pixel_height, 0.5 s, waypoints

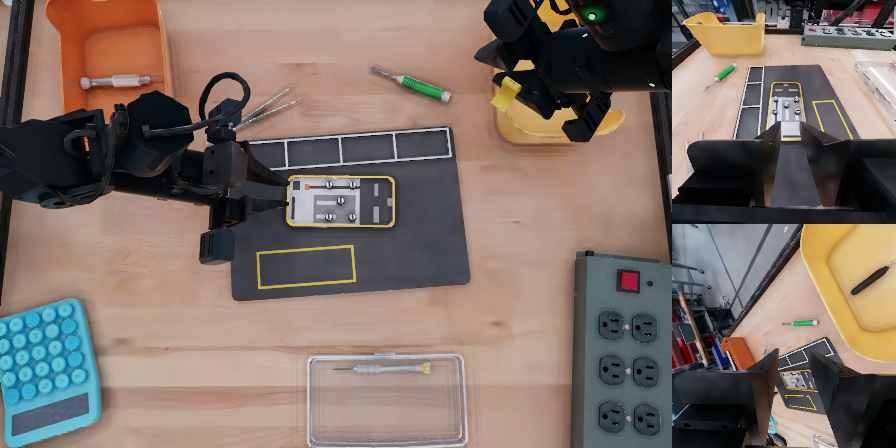R 164 547 276, -51 79 35, 66 61 -44, 33. L -73 639 163, 82 58 -2, -1 -1 -100, 21. Camera 699, -1 98 19, 100 1 0

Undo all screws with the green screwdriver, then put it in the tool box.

R457060111447580487501 L280192061500500500499
